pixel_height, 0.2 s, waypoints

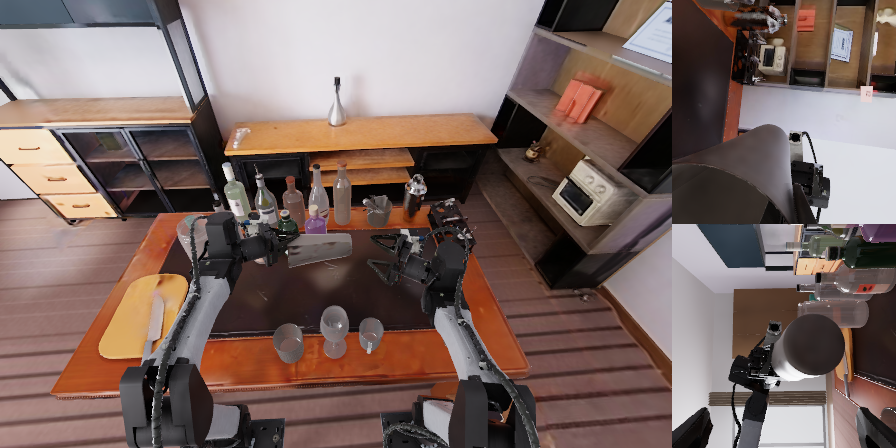R 93 554 442, -88 1 48, 0 100 -1, 93. L -109 538 479, 85 18 49, 13 -98 13, 8. Camera 872, 0 72 70, 100 0 0

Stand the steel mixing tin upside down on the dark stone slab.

R373252318500500500500 L299233355506506494492
